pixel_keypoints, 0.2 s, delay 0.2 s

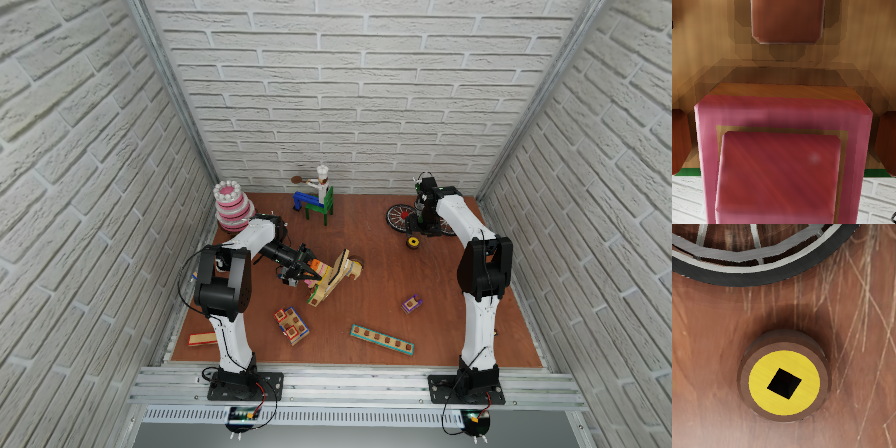R 299 37 999, -1 47 88, 100 4 -1, 72. L -49 146 817, 88 47 10, 24 -61 75, 31. Camera 889, 1 -62 -79

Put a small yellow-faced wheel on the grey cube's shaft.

R588500541565520538592522538 L448546496485570479483577506
